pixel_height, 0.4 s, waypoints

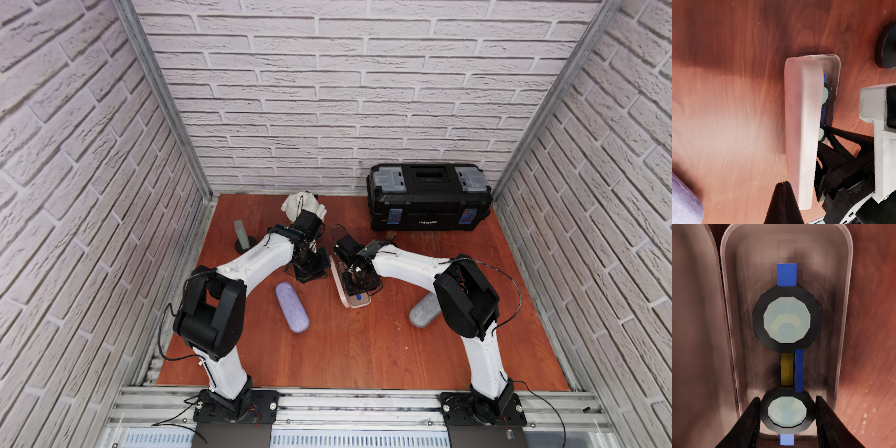R 80 872 437, -6 99 16, 96 1 28, 39. L -23 792 442, 40 91 12, 88 -41 24, 0. Camera 900, 1 78 62, 100 -2 0

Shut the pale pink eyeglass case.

R358286048500501500513 L324274108500500500500
